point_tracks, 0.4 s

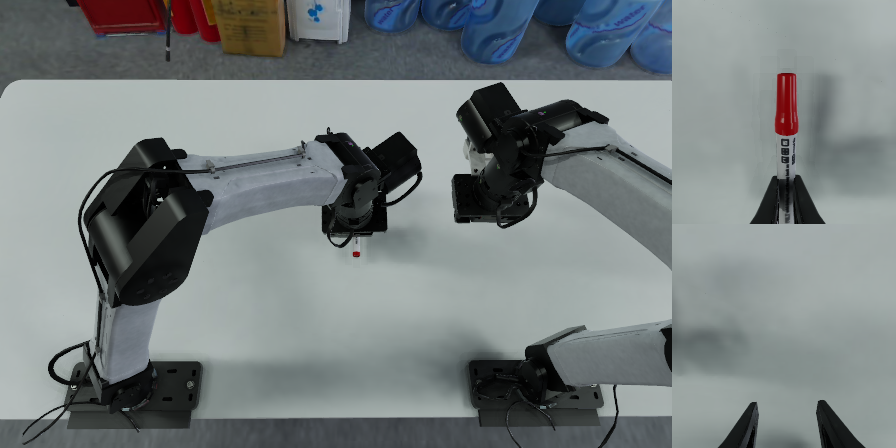R 220 -13 688, -1 34 94, 100 -1 1, 44. L 35 6 754, 7 28 96, 100 -3 -7, 12. Camera 715, 1 -46 -89
0: (499.8, 184.1, 0.575)
1: (452.6, 216.1, 0.688)
2: (492.3, 215.9, 0.688)
10: (353.7, 205.4, 0.639)
11: (364.8, 227.3, 0.753)
12: (346.9, 227.8, 0.755)

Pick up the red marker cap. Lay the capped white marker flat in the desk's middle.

0: (499.8, 183.9, 0.575)
1: (452.5, 215.9, 0.688)
2: (492.4, 215.7, 0.688)
10: (347.5, 214.0, 0.656)
11: (350.0, 238.4, 0.769)
12: (338.9, 238.3, 0.768)
